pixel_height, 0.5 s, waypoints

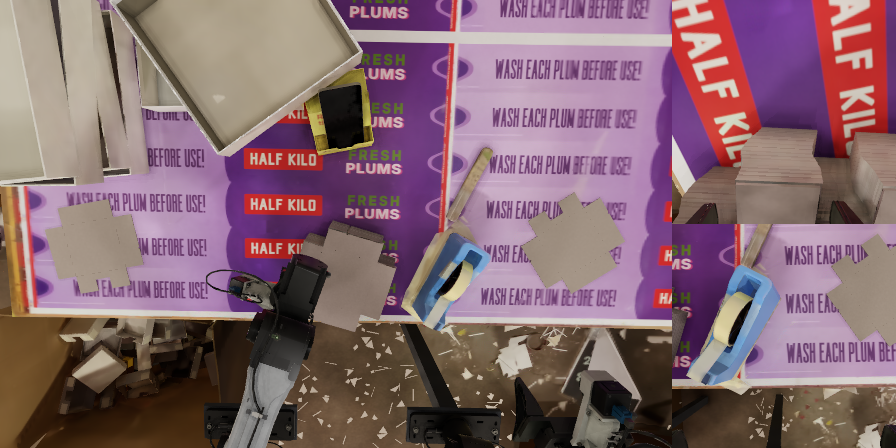R 306 539 -309, 0 88 48, 100 1 -1, 92. L -82 765 -234, -4 100 -1, 25 2 97, 56. Camera 846, -1 99 -14, 100 1 0

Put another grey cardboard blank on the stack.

R553387306500500500500 L294293118500500500501
